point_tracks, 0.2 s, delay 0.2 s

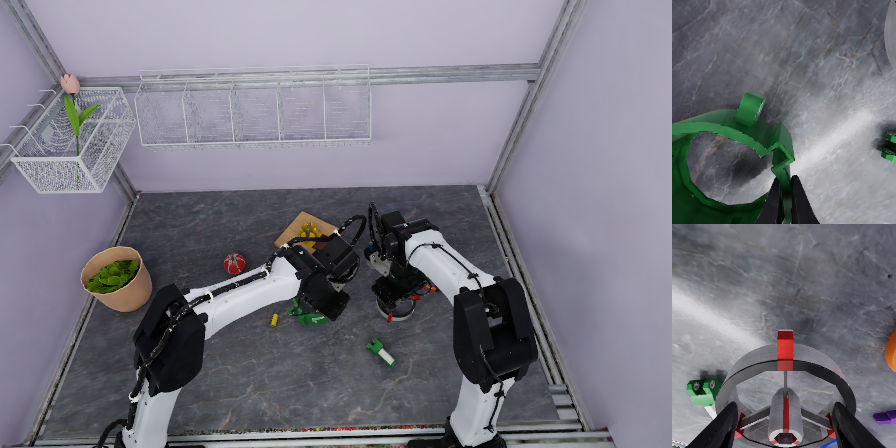R 144 177 901, 0 63 78, 81 -46 37, 68. L -10 195 893, 20 46 86, 78 45 -42, 8. Camera 888, -1 -63 -78
0: (403.4, 271.9, 0.807)
1: (382.4, 308.8, 0.884)
2: (410.3, 289.1, 0.917)
10: (319.9, 291.0, 0.789)
11: (336.5, 310.1, 0.887)
12: (327.2, 303.6, 0.899)

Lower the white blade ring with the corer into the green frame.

0: (403.0, 272.6, 0.808)
1: (380.9, 310.5, 0.883)
2: (411.3, 289.0, 0.919)
10: (319.7, 293.9, 0.796)
11: (333.0, 311.3, 0.897)
12: (326.4, 306.7, 0.905)
